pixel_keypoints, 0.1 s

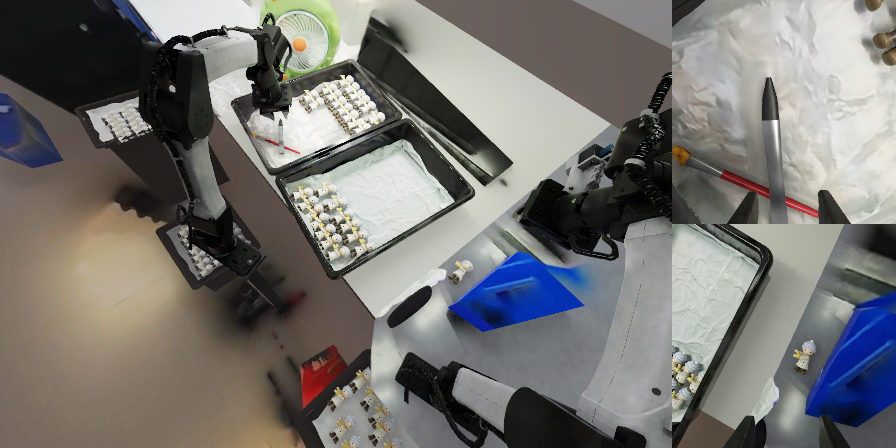R 330 -7 491, 3 6 100, 86 51 -6, 37. L -166 -318 846, 5 25 97, 100 -9 -3, 34. Camera 721, 0 -45 -90

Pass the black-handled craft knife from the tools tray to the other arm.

R751484500678482500706505500 L433296504453338505432341502
